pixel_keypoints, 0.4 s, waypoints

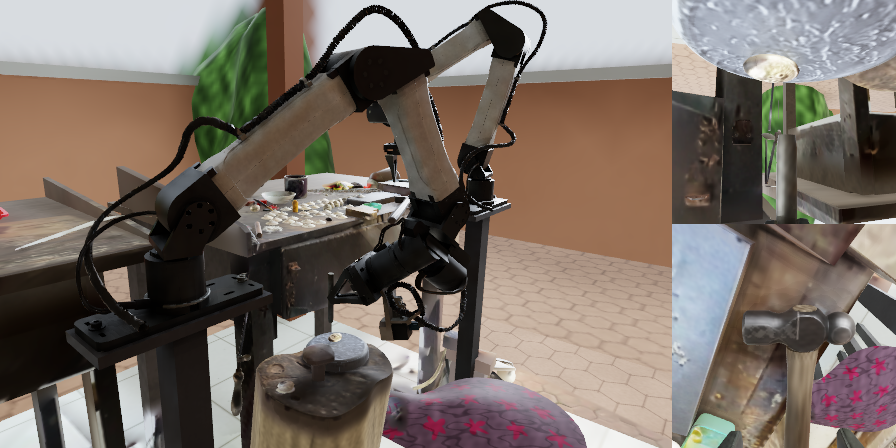R 178 -120 1184, 0 97 24, 96 7 -29, 44. L 1 123 770, -74 50 45, -42 20 -89, 9. Camera 407, 0 -97 -23

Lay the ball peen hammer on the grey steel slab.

R570374500555443501582445498 L557562504499613509504606498
